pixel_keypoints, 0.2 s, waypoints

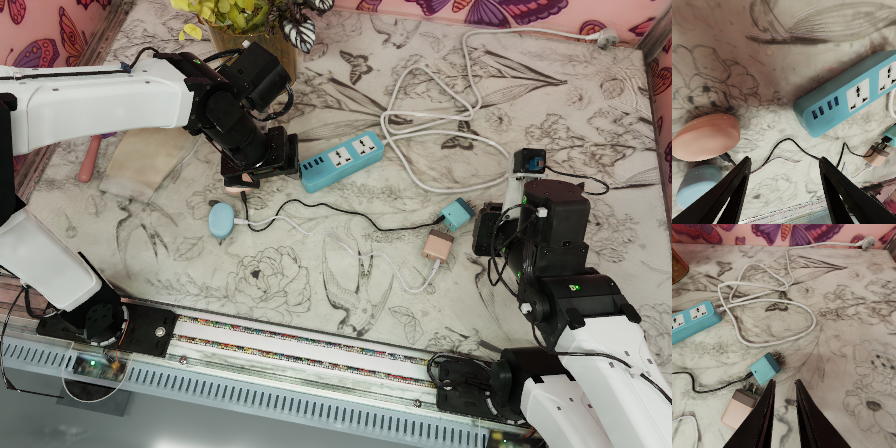R 240 -21 680, 2 -43 90, 100 5 0, 24. L -98 -76 743, 29 36 89, 96 -16 -24, 73. Camera 700, 0 -43 -90

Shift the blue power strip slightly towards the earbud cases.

R712533486670473490702480486 L418365499480415495426418507
